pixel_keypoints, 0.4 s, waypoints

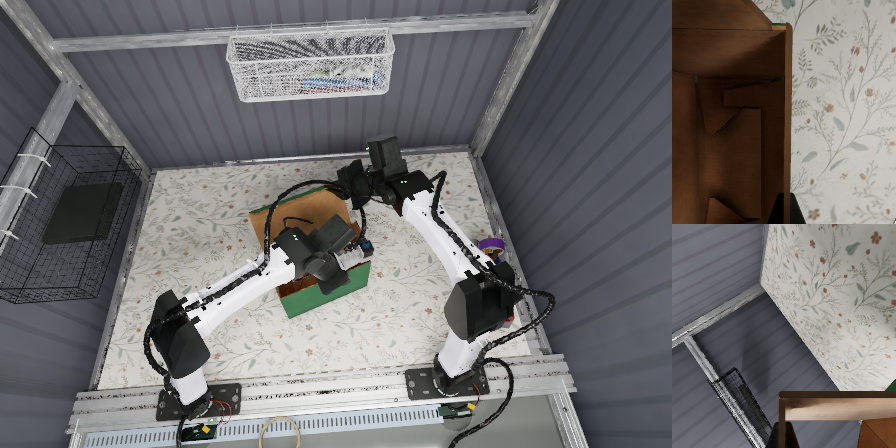R -17 -91 852, -78 -2 62, 26 89 36, 2. L 7 130 863, 33 36 87, 40 79 -47, 2. Camera 962, -1 -51 -86

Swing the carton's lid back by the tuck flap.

R535438499492431496495451503 L485560502506589498500570506
